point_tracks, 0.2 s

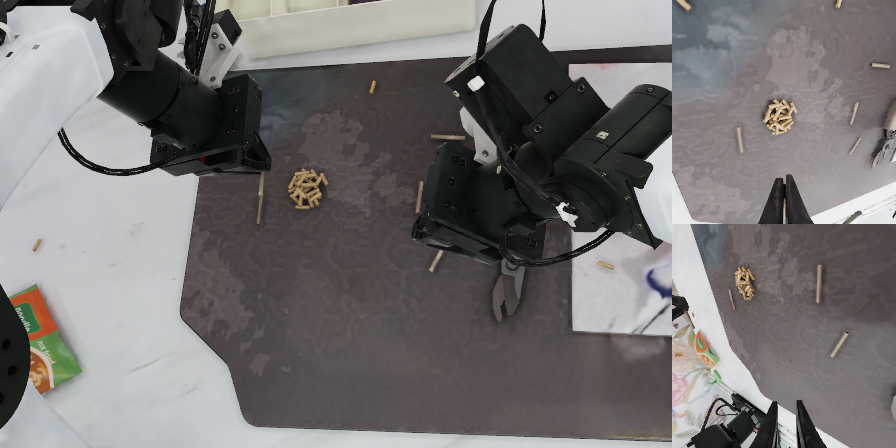R 81 5 668, -45 26 85, 86 36 35, 15. L -73 -59 734, 51 33 79, 86 -14 -50, 3. Camera 719, -18 -39 -90
0: (523.3, 189.1, 0.566)
1: (413.9, 222.9, 0.662)
2: (447.6, 237.6, 0.675)
10: (171.5, 103.1, 0.638)
11: (268.2, 158.6, 0.728)
12: (248.7, 162.9, 0.739)

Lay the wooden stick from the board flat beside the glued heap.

0: (505.3, 194.1, 0.571)
1: (419.1, 229.4, 0.678)
2: (455.8, 245.7, 0.684)
10: (172.7, 116.4, 0.664)
11: (236.4, 177.9, 0.767)
12: (217.6, 178.9, 0.772)
